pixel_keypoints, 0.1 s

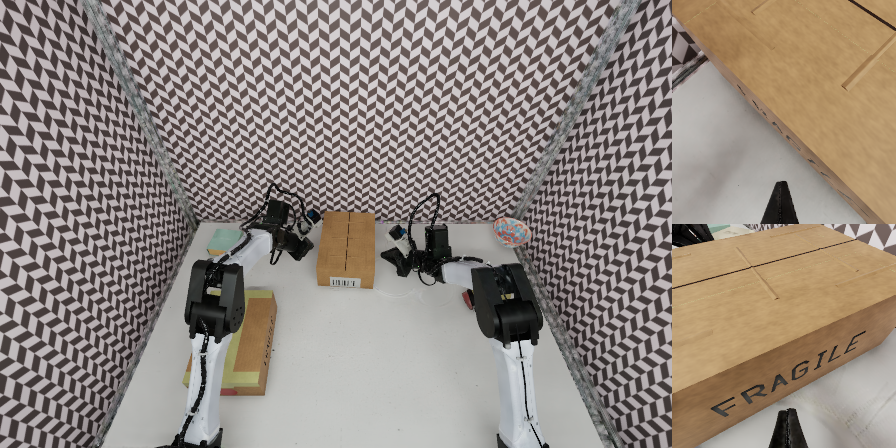R 152 99 1019, -76 -3 64, 54 -59 60, 0. L -82 72 1033, 52 20 83, 64 55 -53, 0. Camera 856, -1 -70 -72

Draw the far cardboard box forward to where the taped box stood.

R584551502547546502550540502 L450525500477538498471530502
